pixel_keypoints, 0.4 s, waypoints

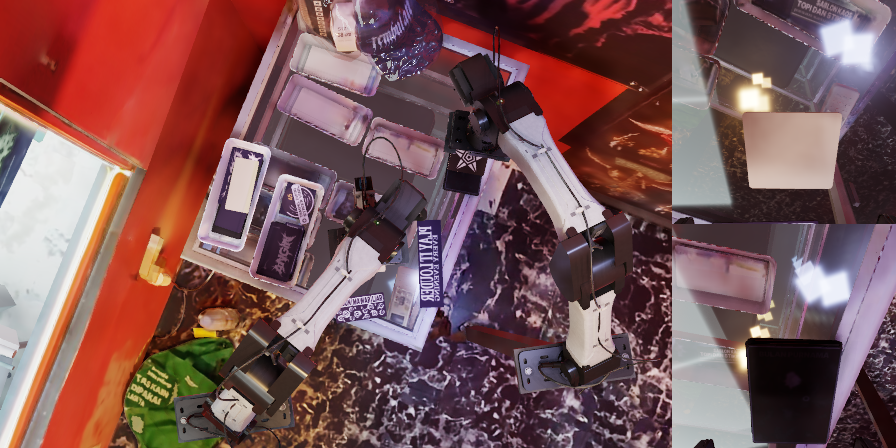R 240 -139 1272, -1 10 99, 99 16 -1, 65. L 53 45 1264, -1 12 99, 100 -9 2, 83. Camera 1333, 0 -9 -100

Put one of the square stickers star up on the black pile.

R649361515614378514657390513 L534529500561534500500542500
